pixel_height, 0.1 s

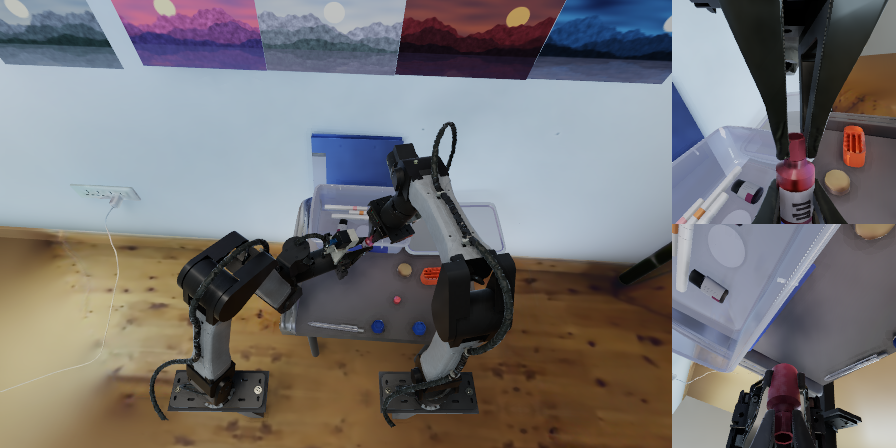R 85 742 422, -36 93 0, 46 18 -87, 12. L 68 779 421, 92 3 40, 39 15 -91, 21. Camera 913, 0 85 52, 100 0 0

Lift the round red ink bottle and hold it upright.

R374237171500500500494 L366245134500500500492
